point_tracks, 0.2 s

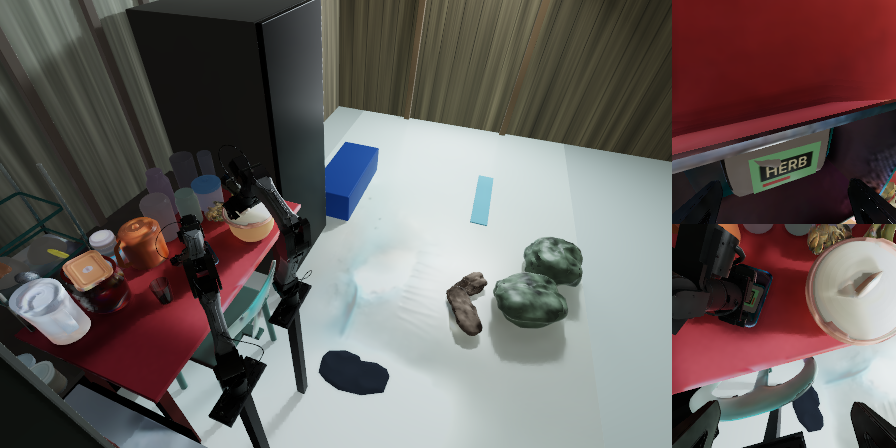R -349 -51 1341, -41 43 80, 60 -53 59, 92. L -566 142 1553, -15 46 88, -53 -79 32, 90. Camera 1176, 0 -75 -66
0: (247.7, 193.8, 1.245)
1: (228.8, 218.2, 1.308)
2: (252.0, 202.5, 1.375)
10: (197.3, 246.0, 1.448)
11: (197.2, 247.0, 1.570)
12: (207.9, 268.1, 1.535)

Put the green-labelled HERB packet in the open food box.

0: (247.7, 193.9, 1.245)
1: (228.8, 218.2, 1.308)
2: (252.0, 202.5, 1.375)
10: (195.3, 242.3, 1.417)
11: (195.5, 243.8, 1.539)
12: (206.3, 265.1, 1.504)
